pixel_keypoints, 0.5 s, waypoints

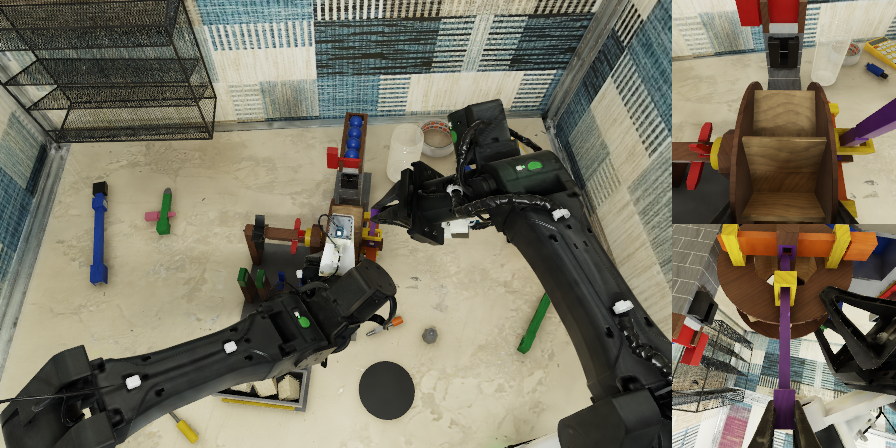R 64 -14 665, -71 16 69, -10 94 -32, 13. L 9 58 749, 10 -44 89, 99 10 -6, 58. Camera 827, -1 -49 -87

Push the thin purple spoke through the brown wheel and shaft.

R616461504545476502545495509 L498617500516554502494551498
